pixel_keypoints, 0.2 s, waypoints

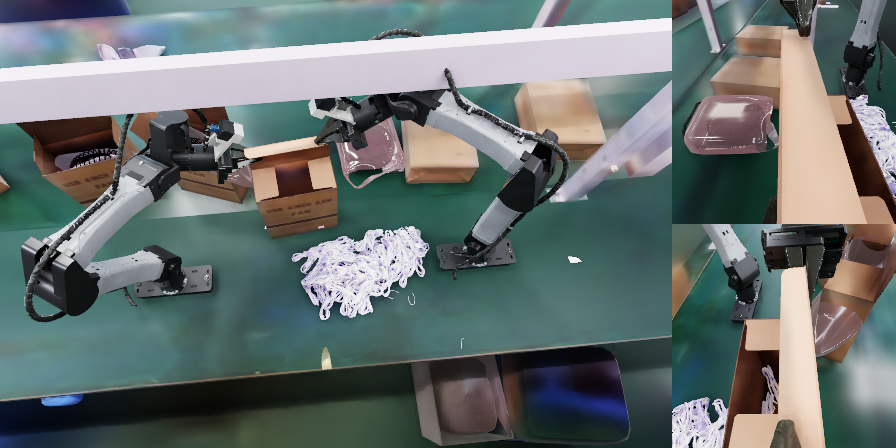R -33 -178 852, -83 38 40, -22 -89 40, 0. L -176 -150 898, 94 -7 34, 20 91 -36, 2. Camera 1048, -1 -39 -92

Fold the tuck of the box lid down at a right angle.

R535332491486378490484367490 L366401500422404502421396499
